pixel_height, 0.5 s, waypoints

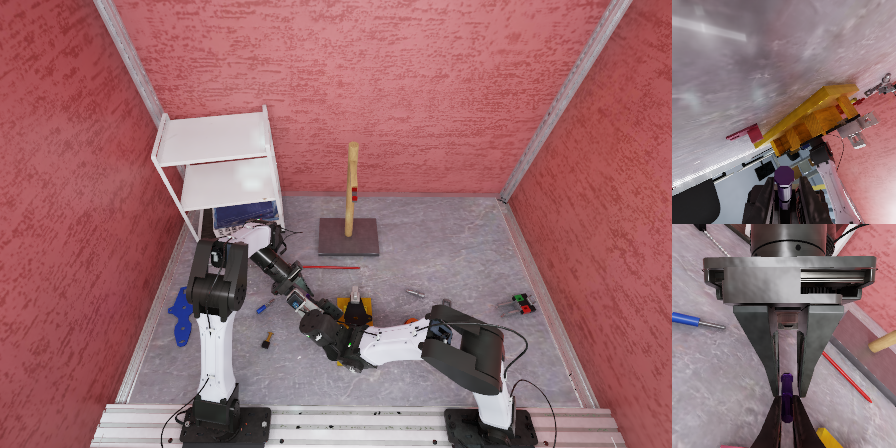R -61 822 394, -38 45 81, 69 -44 57, 8. L -74 833 419, 69 60 -40, 70 -44 56, 18. Camera 901, 1 77 63, 100 -1 0

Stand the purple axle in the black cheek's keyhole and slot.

R311303079500500500492 L300290085500500500499
